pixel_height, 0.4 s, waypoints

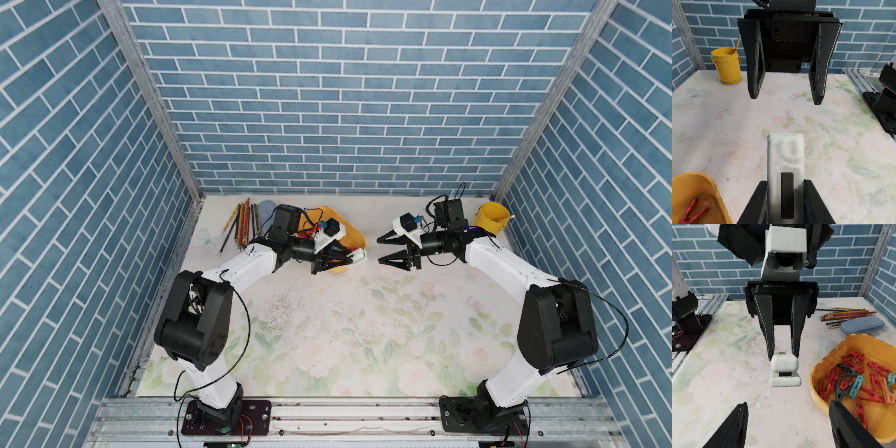R 131 659 467, -96 27 1, 1 1 100, 59. L 42 686 465, 96 28 1, 2 -5 -100, 25. Camera 881, 1 77 64, 100 -2 0

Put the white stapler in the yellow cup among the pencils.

R382251222499499500499 L348256202502501499475
